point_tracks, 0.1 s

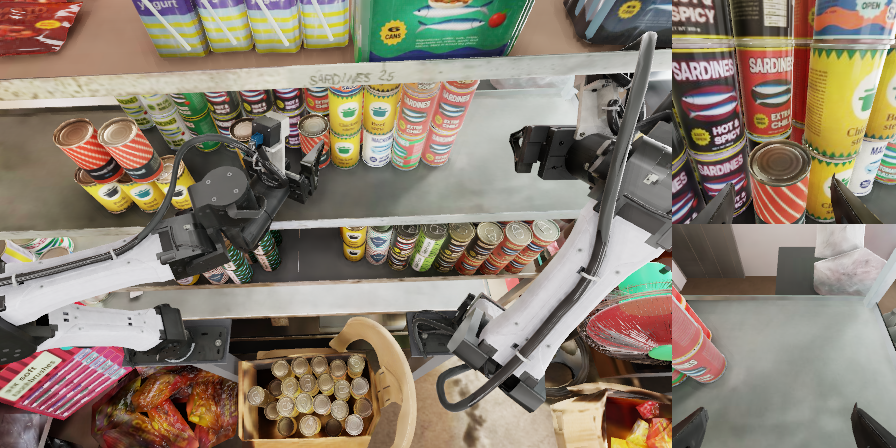R 308 -124 529, -3 -46 89, 100 -2 2, 92. L -55 -134 593, 45 -79 41, 89 38 -25, 60. Camera 839, -2 -48 -88
0: (604.6, 164.2, 0.423)
1: (510.2, 139.0, 0.529)
2: (586.6, 137.5, 0.530)
10: (262.5, 198.0, 0.544)
11: (323.6, 149.7, 0.583)
12: (280.9, 133.9, 0.603)

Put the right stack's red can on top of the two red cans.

10: (268.3, 199.0, 0.566)
11: (327.0, 154.0, 0.609)
12: (285.2, 137.9, 0.627)
